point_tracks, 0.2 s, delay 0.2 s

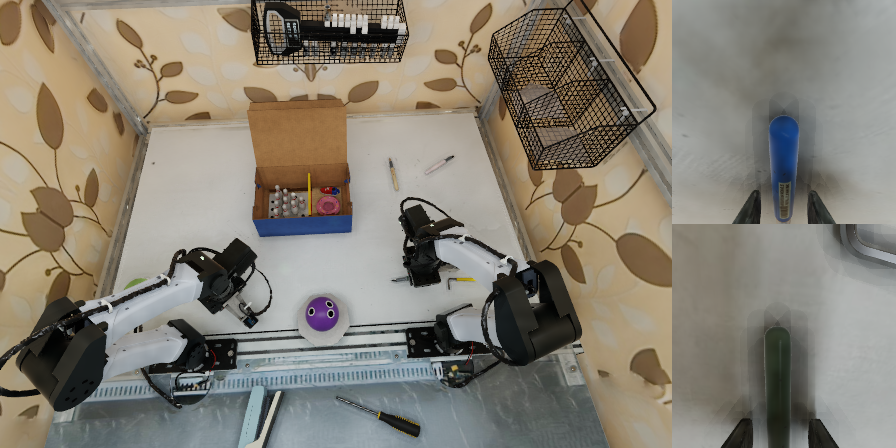R 208 138 918, 0 47 88, 17 87 -46, 32. L -285 180 897, -19 31 93, -67 65 -35, 28. Camera 889, -1 -48 -88
0: (425.2, 259.1, 0.812)
1: (412.3, 267.3, 0.930)
2: (417.9, 286.0, 0.905)
10: (219.4, 287.3, 0.785)
11: (217.7, 300.9, 0.888)
12: (232.4, 287.3, 0.906)

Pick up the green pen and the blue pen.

0: (425.3, 258.8, 0.812)
1: (414.0, 272.1, 0.924)
2: (416.5, 280.6, 0.913)
10: (219.3, 287.3, 0.785)
11: (221.2, 297.6, 0.893)
12: (228.9, 290.5, 0.901)
